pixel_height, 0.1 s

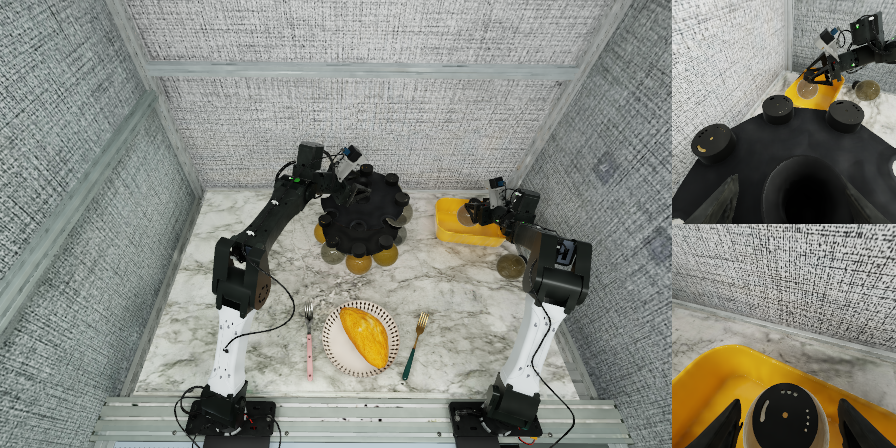R 471 785 730, -29 41 86, 95 0 32, 68. L 73 627 658, 85 37 38, 40 2 -92, 67. Camera 888, 0 77 63, 100 0 0

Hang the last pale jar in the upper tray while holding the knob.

R477204103500500500501 L362190247494520501501
